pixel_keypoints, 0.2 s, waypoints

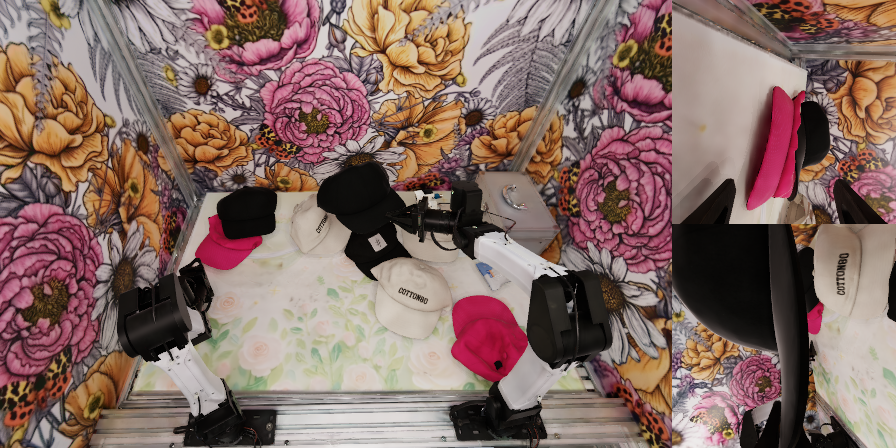R 143 -20 834, -91 -11 40, 18 76 62, 5. L -400 138 956, -19 -50 84, -8 -85 -53, 70. Camera 866, -1 -65 -76

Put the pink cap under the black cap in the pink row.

R603496500555485503555492497 L363613511366555513374586508
